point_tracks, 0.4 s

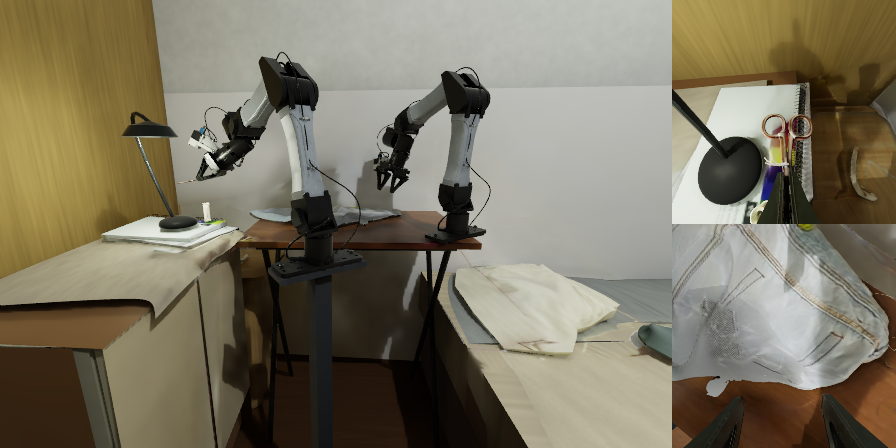R 186 -131 1141, -33 90 30, 82 11 56, 61. L -417 -144 956, -82 54 20, 10 -21 97, 6. Camera 262, 0 -97 -24
0: (399.0, 157.2, 1.105)
1: (378.2, 186.5, 1.118)
2: (394.3, 190.4, 1.163)
10: (229.8, 154.5, 0.931)
11: (202.9, 177.0, 0.968)
12: (198.5, 177.6, 0.943)

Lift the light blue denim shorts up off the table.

0: (406.5, 160.5, 1.125)
1: (384.5, 188.2, 1.143)
2: (403.4, 194.5, 1.167)
10: (208.8, 160.4, 0.967)
11: (175.0, 180.9, 0.958)
12: (173.9, 181.5, 0.939)
